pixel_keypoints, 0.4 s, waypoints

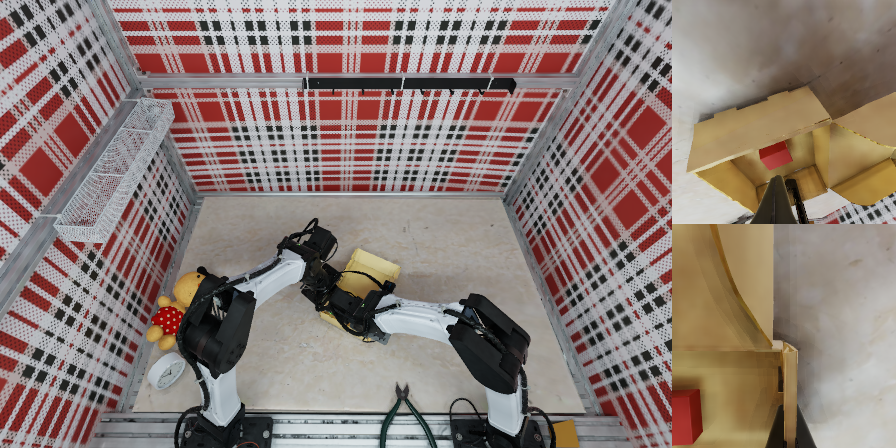R 110 274 911, 22 28 93, 88 36 -31, 5. L -5 198 913, 39 55 74, 64 -74 21, 0. Camera 911, 0 -62 -78

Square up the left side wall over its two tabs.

R535649500537647499543651501 L474585490498605490495615489
